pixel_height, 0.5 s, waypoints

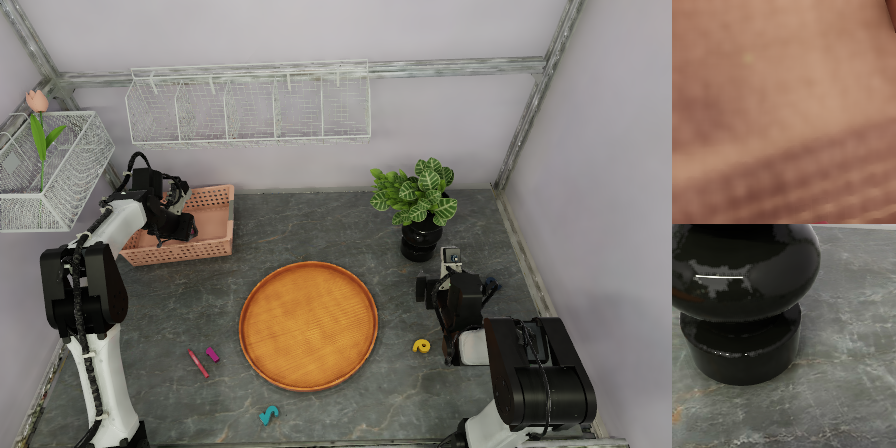R 233 795 511, 1 39 92, 100 -5 1, 94. L -406 800 654, 12 89 44, 98 -4 -18, 40. Camera 876, -1 76 64, 100 2 0

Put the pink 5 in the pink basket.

R441274081 L204223030515514500495
